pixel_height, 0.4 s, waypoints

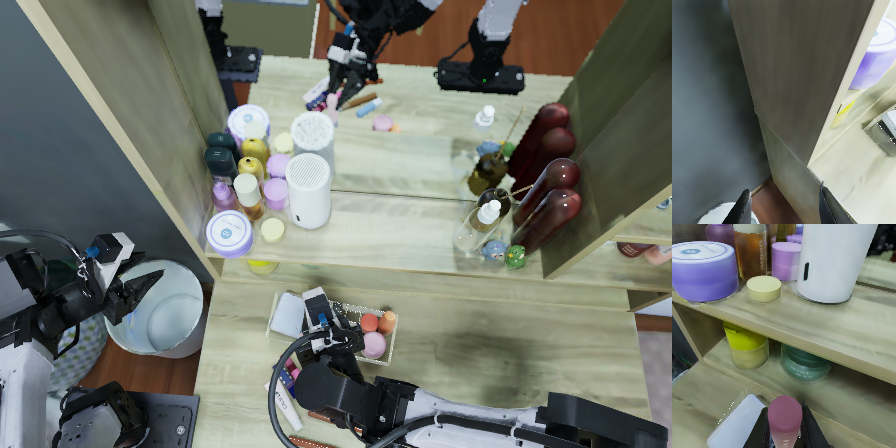R -25 755 187, -31 33 89, 94 -4 35, 18. L -296 748 246, 62 48 63, 72 -1 -70, 41. Camera 896, 1 92 40, 100 -1 0

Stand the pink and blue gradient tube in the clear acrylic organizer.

R323300126501509505487 L148267148500500499499
